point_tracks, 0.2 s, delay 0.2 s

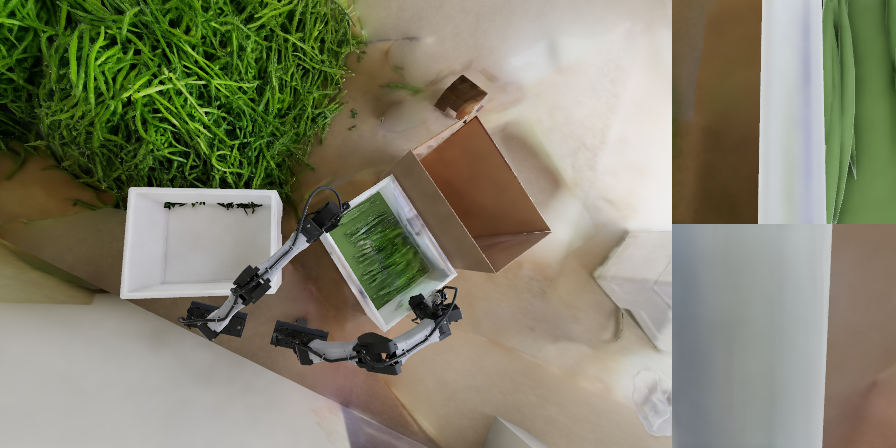R 340 335 1044, -3 -3 100, 54 84 4, 22. L -13 -38 1026, 34 -22 92, 54 84 0, 22. Camera 1232, 13 -10 -99
0: (424.9, 311.5, 0.924)
1: (411.4, 296.7, 1.043)
2: (416.5, 304.7, 1.045)
10: (322.0, 221.1, 0.916)
11: (335.5, 219.3, 1.026)
12: (330.2, 211.1, 1.026)

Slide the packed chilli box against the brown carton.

0: (424.1, 302.4, 0.935)
1: (412.6, 291.3, 1.055)
2: (415.0, 295.1, 1.056)
10: (318.9, 214.4, 0.916)
11: (332.2, 210.8, 1.024)
12: (329.6, 206.9, 1.024)
